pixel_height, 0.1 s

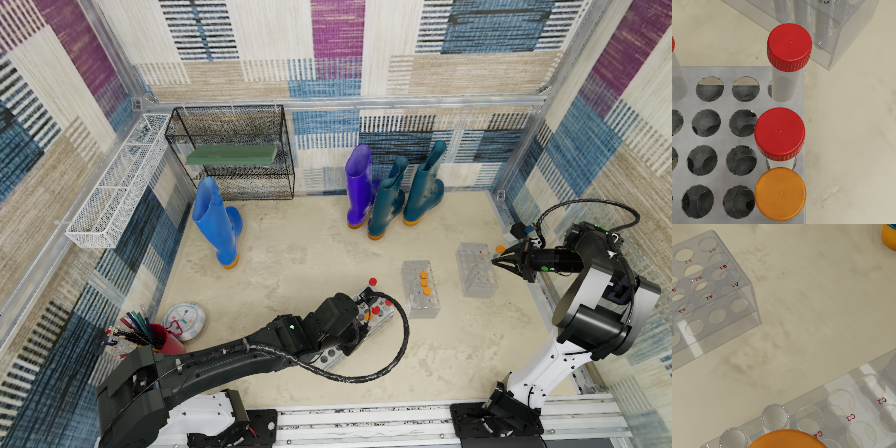R 424 734 466, -72 58 40, 51 4 86, 14. L 49 747 300, 56 69 45, 62 1 -78, 42. Camera 887, -1 78 63, 100 1 0

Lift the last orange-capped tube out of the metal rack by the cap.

R496258155504500498496 L368316141502501497501
